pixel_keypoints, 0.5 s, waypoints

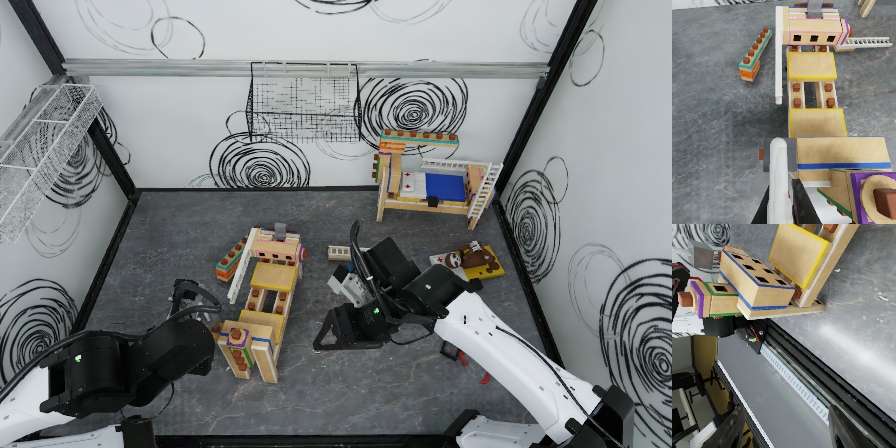R -7 210 688, -70 54 47, 65 21 73, 56. L -239 190 693, 12 -10 99, 99 11 -10, 10. Camera 897, 1 -64 -77

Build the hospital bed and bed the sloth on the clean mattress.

R547633500483678503509677497 L333706507373660507362659505
